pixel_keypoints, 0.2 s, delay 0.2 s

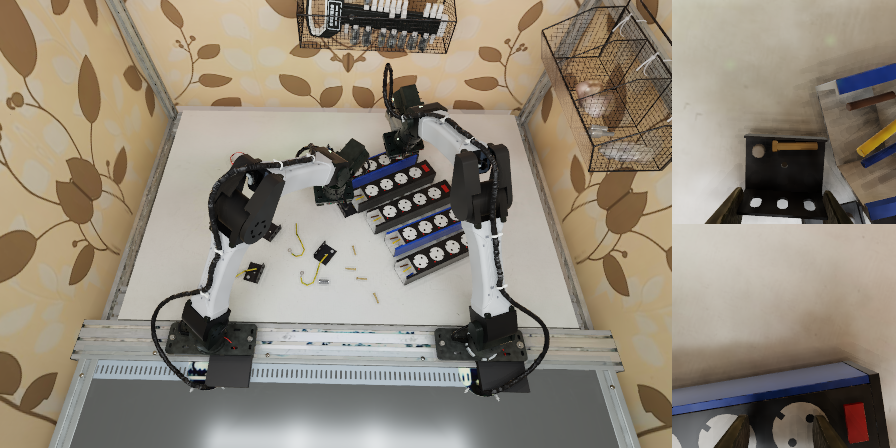R 172 -212 1071, -11 12 99, 96 -24 14, 40. L -11 -76 1040, -5 17 98, 99 -13 8, 50. Camera 884, 0 -50 -87

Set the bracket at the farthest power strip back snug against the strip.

R571372506550398505567392504 L487432463499450465478451469
